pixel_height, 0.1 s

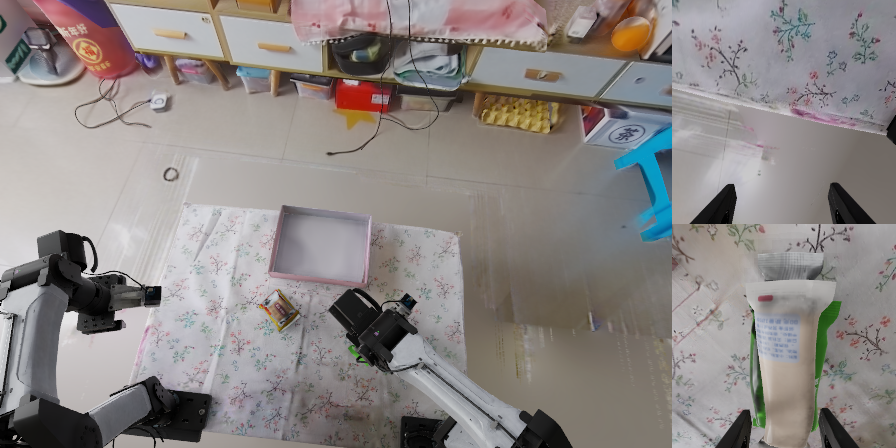R 93 837 97, 4 99 11, 73 4 -68, 47. L -445 796 154, -1 100 0, 14 0 -99, 62. Camera 920, 1 91 41, 100 -2 0

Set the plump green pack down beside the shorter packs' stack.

R373341093500500500501 L121311124500500500501
